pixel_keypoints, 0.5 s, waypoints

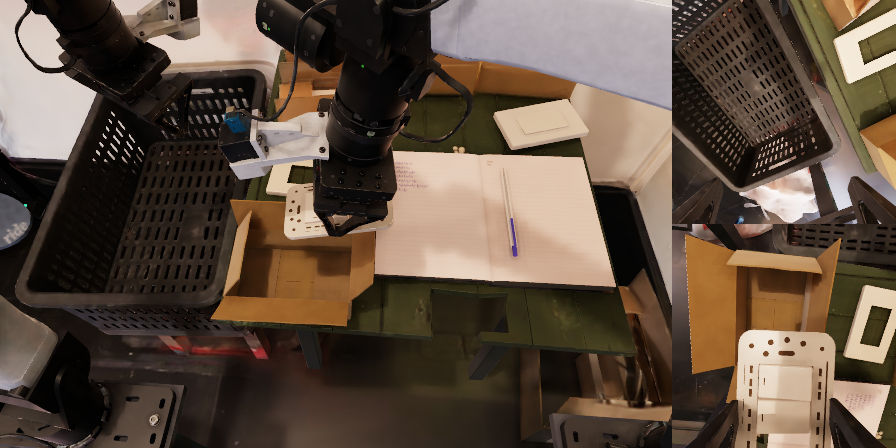R 0 -24 485, -20 54 82, -3 -84 54, 64. L -221 -134 562, 9 44 89, 82 47 -32, 94. Camera 552, -4 -54 -84

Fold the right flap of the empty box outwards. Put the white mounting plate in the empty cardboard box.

R465422531446562549454471524 L265212517355362507290304517
